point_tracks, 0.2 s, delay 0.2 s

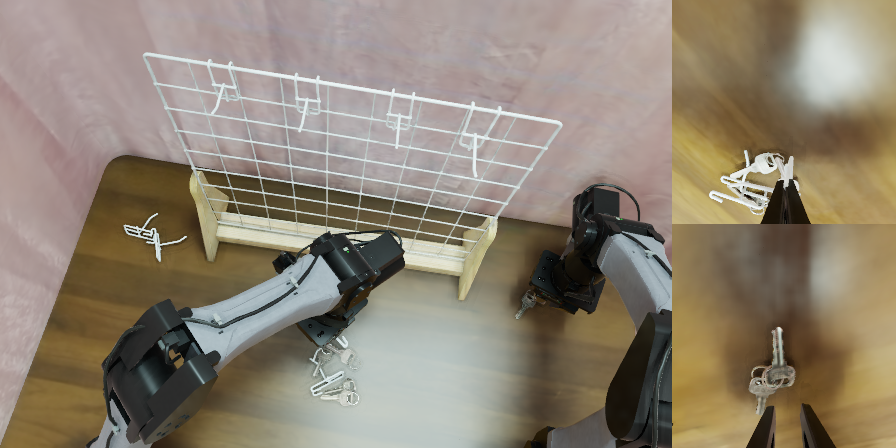R 359 125 938, -2 43 90, 88 44 -19, 20. L -17 163 896, -10 45 89, 71 -59 38, 2. Camera 947, 1 -40 -92
0: (577.5, 273.2, 0.830)
1: (537.1, 292.6, 0.942)
2: (559.5, 303.6, 0.934)
10: (332.7, 300.6, 0.789)
11: (330.5, 320.6, 0.900)
12: (320.8, 329.5, 0.891)

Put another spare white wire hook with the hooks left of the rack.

0: (553.3, 322.1, 0.792)
1: (512.3, 333.5, 0.905)
2: (539.7, 347.6, 0.896)
10: (243.1, 289.6, 0.775)
11: (256.6, 306.9, 0.889)
12: (248.6, 316.9, 0.882)
